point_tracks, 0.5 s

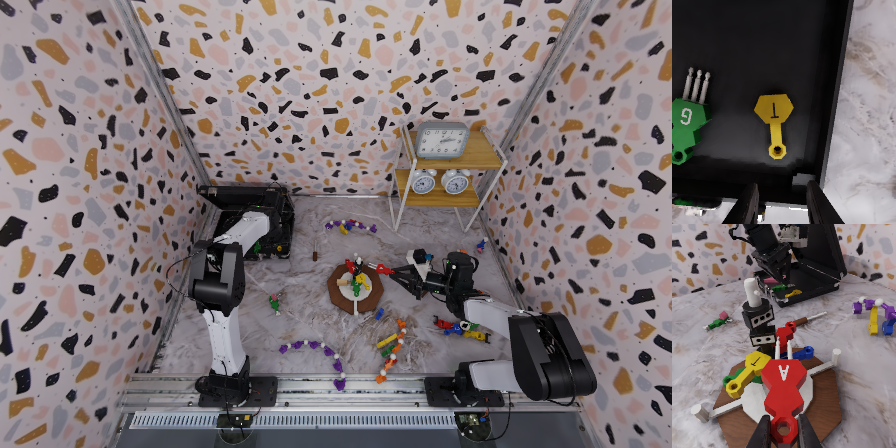R 178 152 842, -89 -14 43, 41 -63 66, 15. L -206 64 990, -4 35 94, 99 -10 8, 32. Camera 879, 2 -64 -77
0: (436.1, 283.2, 0.791)
1: (393.1, 278.4, 0.830)
2: (396.2, 269.8, 0.853)
10: (272.4, 231.0, 0.878)
11: (285.7, 241.2, 0.992)
12: (270.9, 242.7, 0.988)

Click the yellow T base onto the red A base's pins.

0: (433.5, 289.2, 0.795)
1: (391.1, 283.7, 0.836)
2: (392.6, 278.2, 0.848)
10: (271.0, 232.3, 0.880)
11: (283.3, 243.1, 0.994)
12: (268.6, 244.7, 0.988)
